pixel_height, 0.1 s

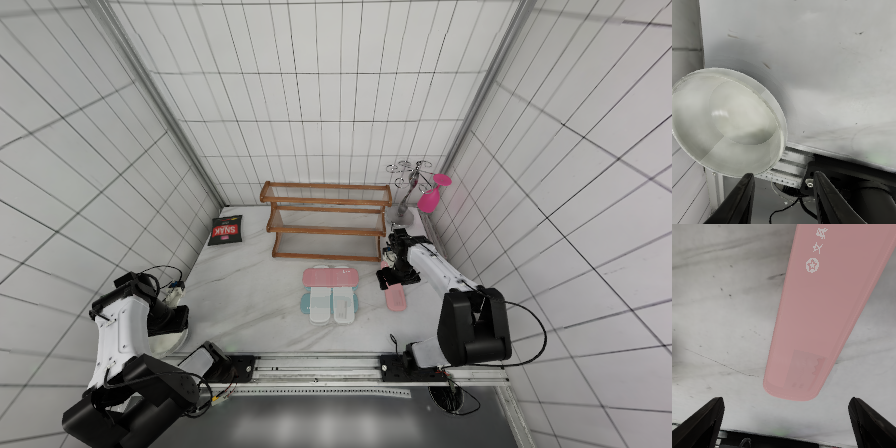R 217 703 302, 0 100 -4, 98 1 22, 92. L -498 675 151, -16 99 -3, 97 16 17, 44. Camera 791, 0 76 65, 100 0 0

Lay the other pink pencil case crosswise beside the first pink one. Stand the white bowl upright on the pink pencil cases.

R399284089504523499501 L176328115500500500499
